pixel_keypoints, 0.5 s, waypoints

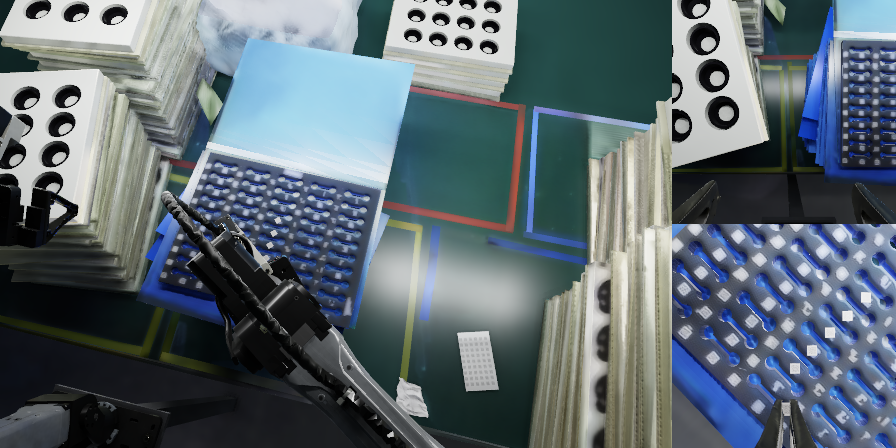R -112 89 634, -22 -5 98, 85 -50 16, 7. L -380 -27 532, 12 -11 99, 97 21 -10, 93. Camera 943, 0 -35 -93

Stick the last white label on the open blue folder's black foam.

R426611481411584482425573482 L119480500
